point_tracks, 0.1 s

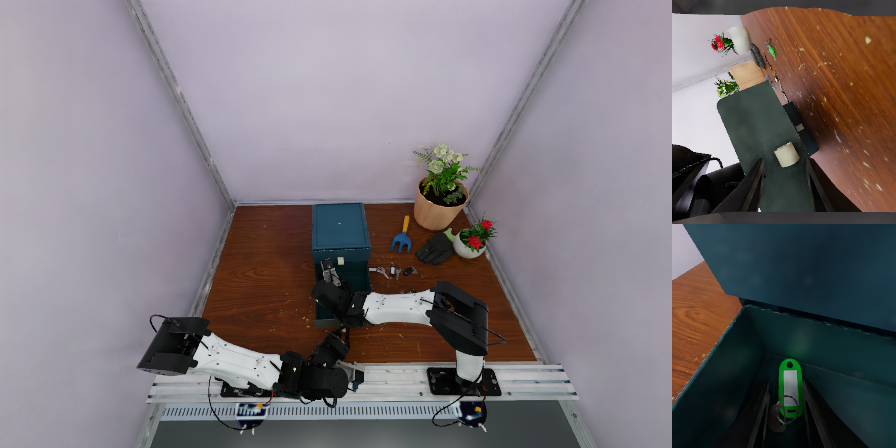R -28 195 850, -27 -26 93, 95 -26 20, 30. L 18 317 726, 46 -40 79, -47 65 60, 45. Camera 867, -1 -65 -76
0: (337.2, 299.2, 0.738)
1: (320.9, 282.5, 0.845)
2: (334.7, 278.1, 0.855)
10: (321.3, 365.8, 0.630)
11: (336.8, 335.3, 0.745)
12: (347.5, 326.7, 0.706)

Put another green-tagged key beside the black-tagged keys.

0: (338.2, 298.1, 0.725)
1: (322.1, 281.4, 0.832)
2: (335.2, 277.3, 0.841)
10: (321.3, 365.8, 0.631)
11: (336.7, 335.3, 0.745)
12: (347.6, 326.6, 0.706)
